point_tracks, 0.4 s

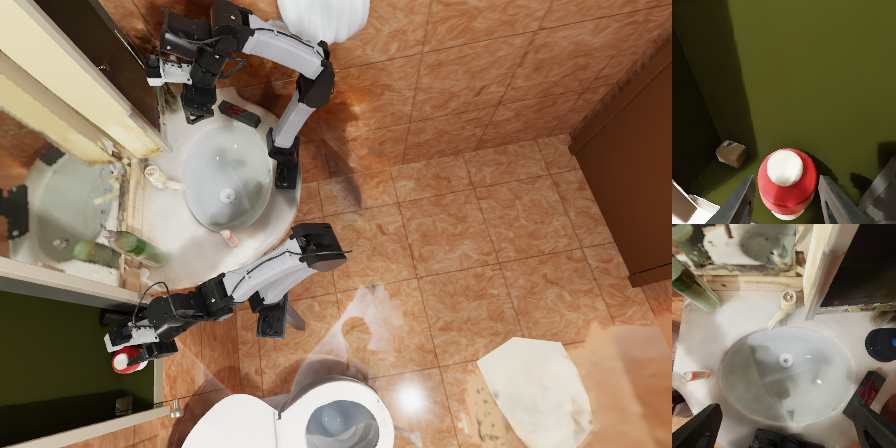R -355 -292 870, -58 39 71, -18 -92 36, 92. L -457 283 791, -84 54 9, -48 -80 35, 48. Camera 1058, 0 -35 -94
0: (206.2, 69.9, 0.785)
1: (191.3, 123.0, 0.850)
2: (189.6, 86.5, 0.890)
10: (173.0, 323.6, 0.780)
11: (125.7, 337.5, 0.803)
12: (134.3, 366.0, 0.779)

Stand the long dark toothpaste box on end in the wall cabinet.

0: (206.3, 69.9, 0.785)
1: (191.3, 123.0, 0.850)
2: (189.6, 86.5, 0.890)
10: (204.9, 299.2, 0.774)
11: (158.5, 301.3, 0.812)
12: (163.0, 334.4, 0.786)
